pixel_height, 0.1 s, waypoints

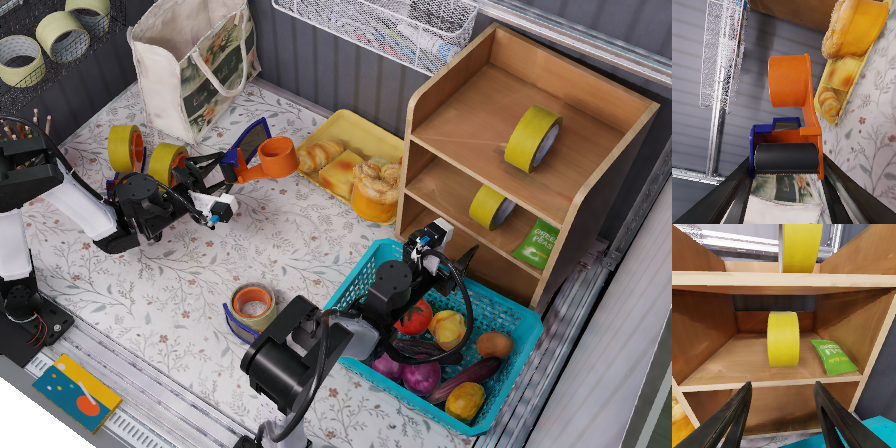R 205 1034 716, 71 -8 70, 71 0 -71, 63. L -225 1090 922, 74 -2 68, 18 97 -17, 61. Camera 1248, 0 81 59, 100 1 0

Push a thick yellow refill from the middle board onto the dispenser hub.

R458239214500500500501 L224169158499500499459
